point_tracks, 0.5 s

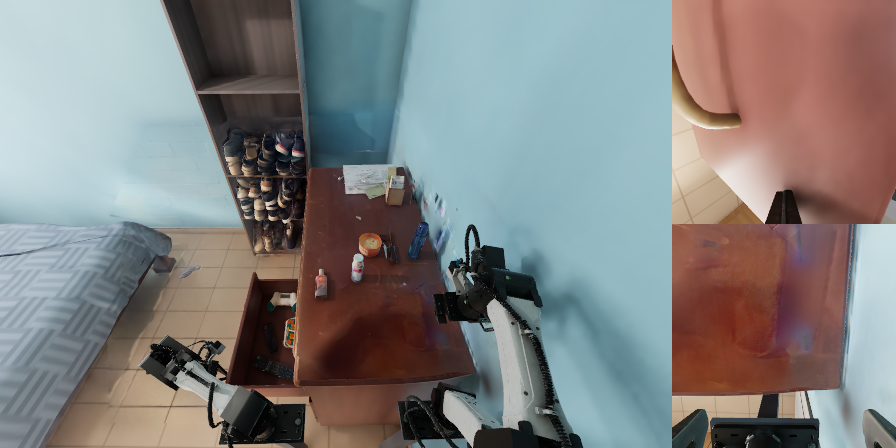R 308 232 665, 0 50 87, 100 -1 1, 92. L -425 593 996, 75 45 49, 66 -53 -53, 0. Camera 839, 0 -70 -72
0: (476.4, 302.6, 0.561)
1: (432.9, 313.5, 0.664)
2: (475.9, 312.8, 0.665)
10: (195.6, 371.2, 0.937)
11: (228.1, 375.7, 0.991)
12: (225.8, 376.8, 1.001)

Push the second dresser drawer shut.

0: (476.3, 302.7, 0.561)
1: (432.8, 313.6, 0.664)
2: (475.8, 312.8, 0.666)
10: (203.3, 371.6, 0.945)
11: (236.7, 374.6, 0.986)
12: (235.1, 376.0, 0.998)
